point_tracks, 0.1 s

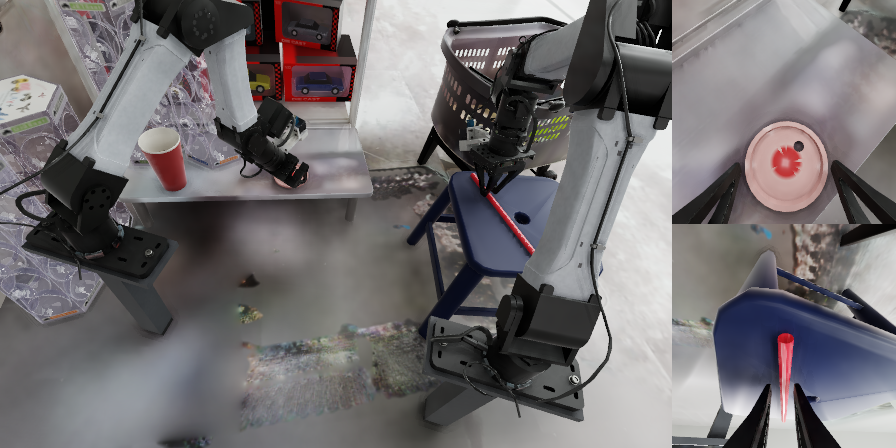R 314 -71 745, -1 77 63, 94 -21 26, 25. L -121 -137 941, 27 15 95, 80 51 -31, 95. Camera 690, 9 -62 -78
0: (508.0, 134.3, 0.669)
1: (480.8, 191.1, 0.739)
2: (499.1, 187.1, 0.751)
10: (268.4, 155.2, 0.827)
11: (306.3, 181.2, 0.924)
12: (272.3, 160.4, 0.959)

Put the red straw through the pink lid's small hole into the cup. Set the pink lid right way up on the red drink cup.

0: (506.4, 138.7, 0.678)
1: (479.9, 194.6, 0.747)
2: (497.6, 190.7, 0.759)
10: (269.2, 157.0, 0.834)
11: (306.9, 182.5, 0.931)
12: (273.1, 161.8, 0.966)
